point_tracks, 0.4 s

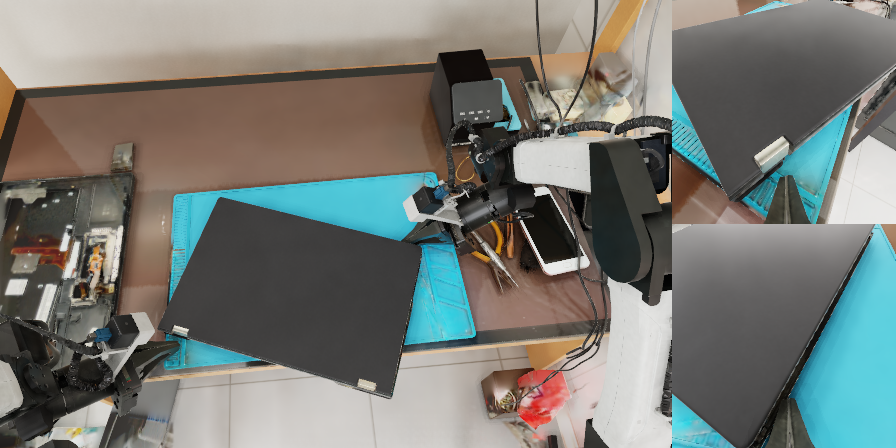R 116 29 779, -82 44 36, -26 -85 46, 0. L -236 177 694, 75 -23 62, 57 70 -43, 0. Camera 718, 0 -49 -87
0: (478.5, 207.8, 0.736)
1: (410.9, 247.4, 0.775)
2: (406.9, 236.5, 0.784)
10: (79.8, 384.8, 0.620)
11: (173.5, 353.9, 0.690)
12: (167.5, 342.6, 0.699)

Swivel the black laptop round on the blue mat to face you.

0: (479.9, 212.5, 0.729)
1: (411.8, 252.8, 0.766)
2: (407.6, 241.9, 0.776)
10: (72.3, 365.2, 0.624)
11: (164.8, 331.2, 0.695)
12: (158.2, 320.1, 0.702)
